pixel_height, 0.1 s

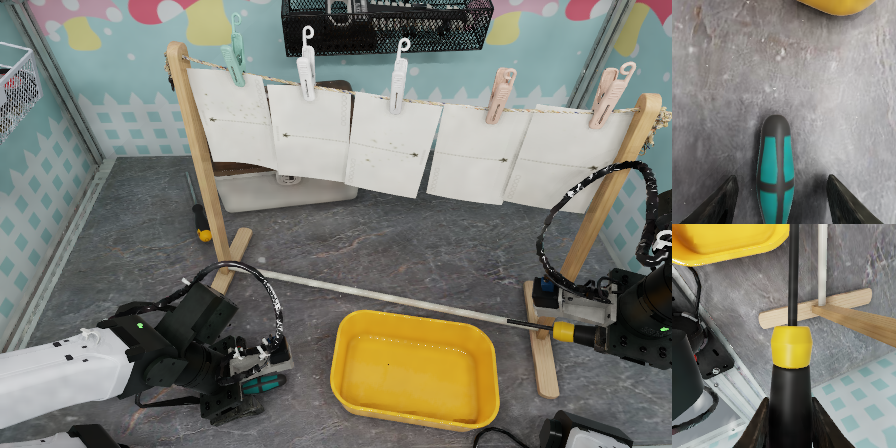R 346 509 260, 6 98 19, 33 -20 92, 30. L -130 683 259, 46 88 10, 25 -2 -97, 66. Camera 698, 0 75 67, 100 0 0

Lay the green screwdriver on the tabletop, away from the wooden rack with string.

R605339187499501500470 L253388020499500501501
